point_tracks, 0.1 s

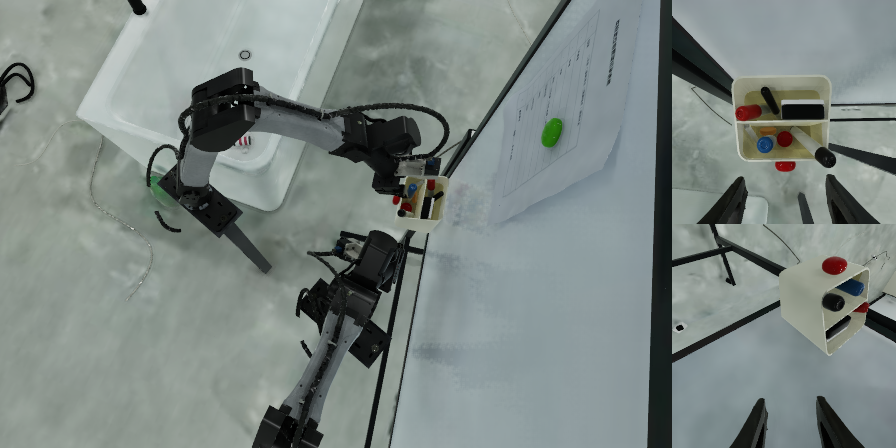R 136 68 952, 50 -24 83, 19 -91 -38, 38. L 162 -95 981, 56 34 76, -22 94 -27, 59. Camera 1976, 0 -27 -96
0: (374.2, 272.2, 0.852)
1: (393.5, 265.4, 0.963)
2: (399.9, 242.8, 0.941)
10: (381.3, 159.1, 0.890)
11: (402.8, 198.7, 0.970)
12: (408.9, 167.5, 0.991)

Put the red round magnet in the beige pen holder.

0: (374.2, 272.2, 0.852)
1: (393.6, 265.3, 0.963)
2: (399.9, 242.9, 0.941)
10: (382.2, 159.0, 0.887)
11: (403.6, 199.1, 0.967)
12: (410.0, 167.4, 0.988)
